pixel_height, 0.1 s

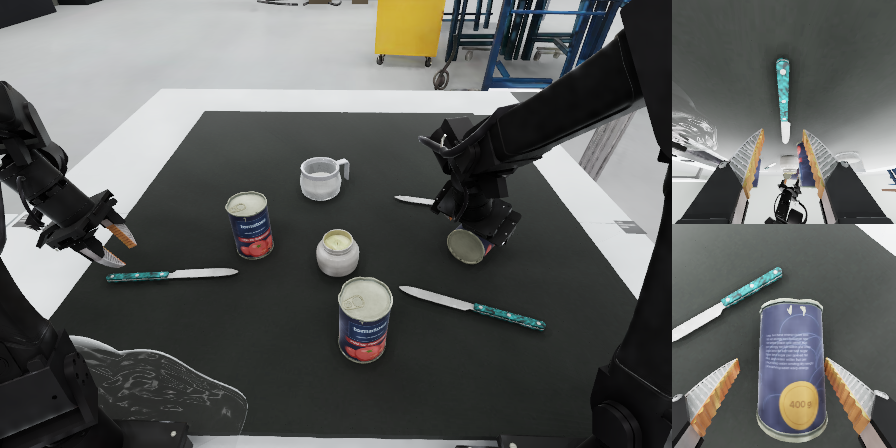R 259 436 502, 35 85 40, 72 3 -69, 90. L -361 418 421, 40 92 2, -5 0 100, 43. Camera 491, 0 65 76, 100 0 0

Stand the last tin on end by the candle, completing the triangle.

R472230044499500501496 L122251073500500500499
